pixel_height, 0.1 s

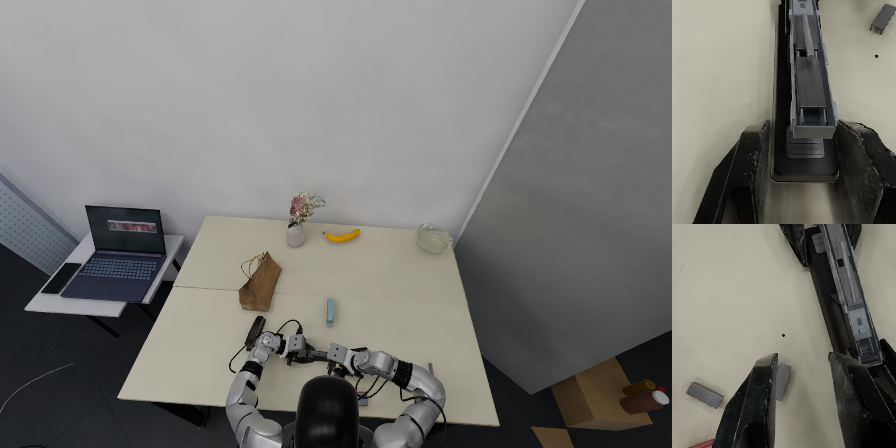R 24 994 294, -55 81 17, 30 0 95, 24. L -60 1048 344, 86 51 -5, -6 -1 -100, 31. Camera 1057, 2 74 68, 100 -2 0

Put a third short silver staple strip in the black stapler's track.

R338369058499511500501 L311355009500500500469
